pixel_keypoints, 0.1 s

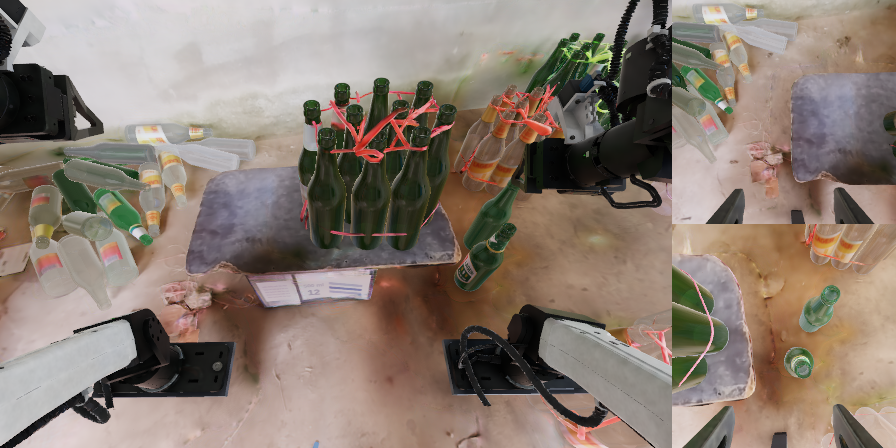R 314 -70 464, 3 6 100, 100 4 -3, 63. L -330 -121 373, -1 -4 100, 100 -6 1, 56. Camera 543, -3 -56 -83

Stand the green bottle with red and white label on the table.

R754444568674446554724452545 L119329463260357468201360472
